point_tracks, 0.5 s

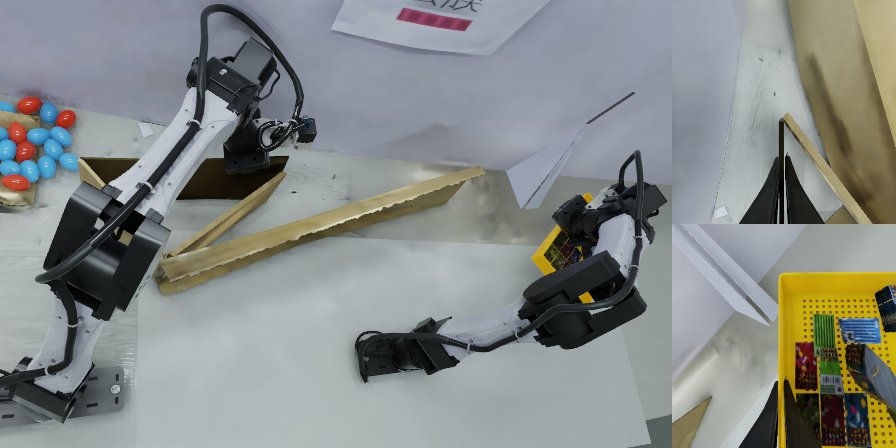R 502 -6 1072, 2 -4 100, 64 77 1, 3. L -132 -105 835, 15 32 94, 16 93 -34, 4. Camera 917, 38 -30 -88
0: (590.7, 223.4, 0.952)
1: (560.0, 217.5, 1.072)
2: (566.7, 225.5, 1.072)
10: (234.9, 127.8, 0.722)
11: (259.6, 169.2, 0.831)
12: (258.2, 156.8, 0.839)

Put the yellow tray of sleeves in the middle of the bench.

0: (613.9, 231.6, 0.876)
1: (575.2, 219.0, 0.994)
2: (582.1, 225.1, 0.996)
10: (234.9, 130.9, 0.727)
11: (260.9, 182.3, 0.827)
12: (257.4, 151.8, 0.849)
